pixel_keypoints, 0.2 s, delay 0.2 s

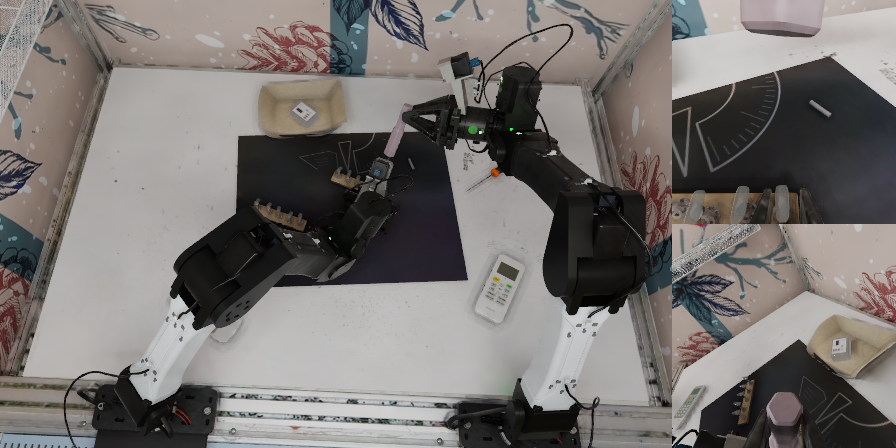R 132 -195 863, -96 -19 23, 29 -56 78, 19. L 88 -69 980, 35 -58 73, 92 36 -16, 17. Camera 891, 2 -42 -91

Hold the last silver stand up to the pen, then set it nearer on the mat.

R641352500572342506574334494 L523502503550459505530447505
